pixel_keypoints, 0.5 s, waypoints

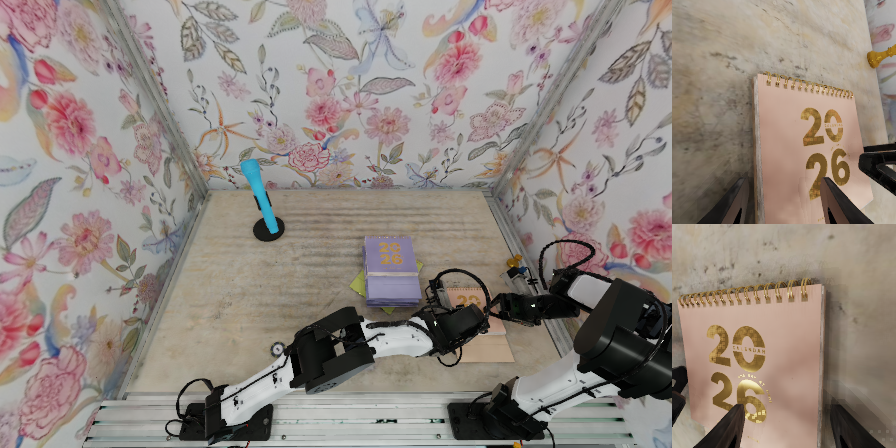R 449 249 794, -43 36 83, 89 30 34, 60. L 324 251 788, 49 -2 87, 82 -32 -47, 50. Camera 798, 0 -64 -77

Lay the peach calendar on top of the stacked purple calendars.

R697629502641631493662641500 L616657501634634499612640496
